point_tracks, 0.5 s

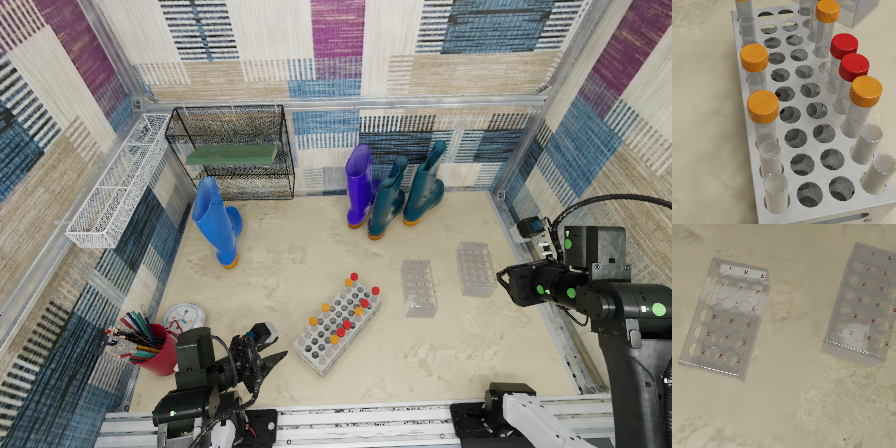R 345 102 632, -12 0 99, 98 -18 12, 36. L -130 274 709, 69 -13 71, 62 61 -49, 35. Camera 887, -1 -63 -78
0: (560.2, 287.1, 0.513)
1: (497.6, 278.1, 0.629)
2: (523.5, 272.6, 0.636)
10: (226.7, 372.5, 0.624)
11: (284.1, 357.5, 0.695)
12: (270.9, 337.7, 0.722)

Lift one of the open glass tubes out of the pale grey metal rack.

0: (560.2, 287.0, 0.513)
1: (497.6, 278.1, 0.629)
2: (523.5, 272.6, 0.636)
10: (227.4, 373.2, 0.630)
11: (284.2, 357.9, 0.701)
12: (270.7, 338.2, 0.729)
